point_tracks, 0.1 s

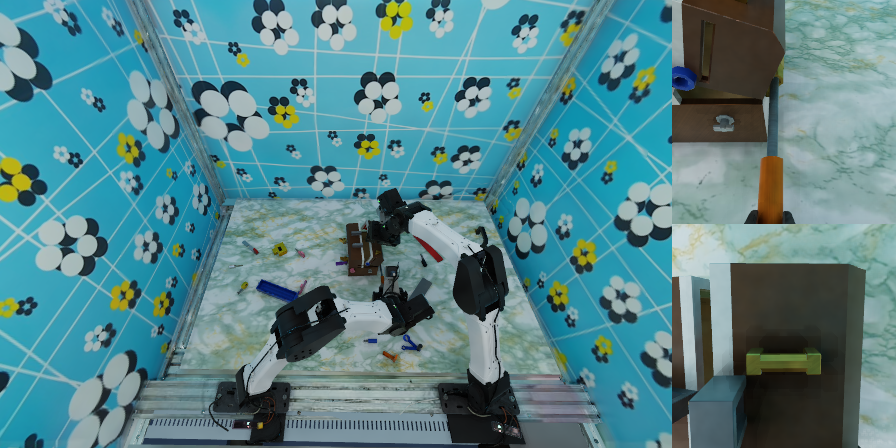R 135 56 958, -32 34 88, 94 18 27, 51. L 157 204 894, -3 -32 95, 100 -1 3, 12. Camera 883, -1 -64 -77
0: (391.7, 228.8, 0.852)
1: (365.2, 238.3, 0.948)
2: (383.6, 241.6, 0.968)
10: (392.5, 309.3, 0.781)
11: (388.8, 286.5, 0.895)
12: (379.2, 286.7, 0.894)

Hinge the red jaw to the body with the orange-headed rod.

0: (391.6, 228.9, 0.852)
1: (370.5, 239.2, 0.954)
2: (378.5, 240.7, 0.962)
10: (390.9, 302.0, 0.791)
11: (385.3, 280.4, 0.905)
12: (379.3, 280.6, 0.904)
